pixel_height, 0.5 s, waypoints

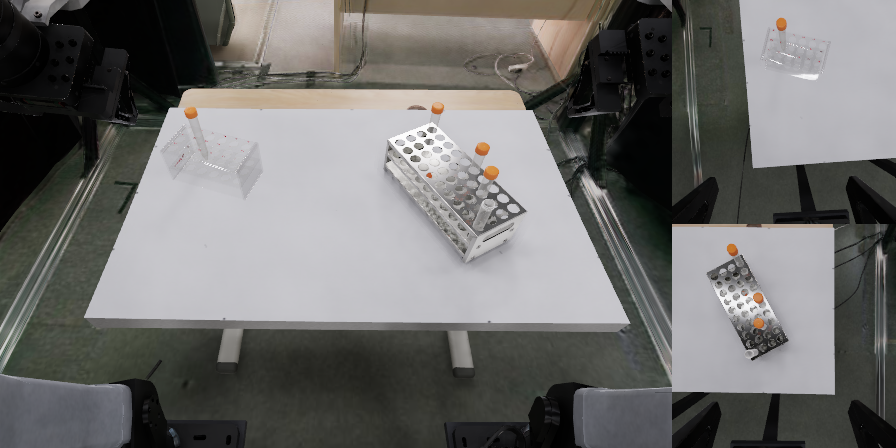R 291 253 333, -2 89 46, 100 1 1, 95. L -255 261 333, -1 91 42, 99 5 -9, 95. Camera 567, 1 81 59, 100 -1 0

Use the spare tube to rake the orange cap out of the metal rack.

L121100263479563538500
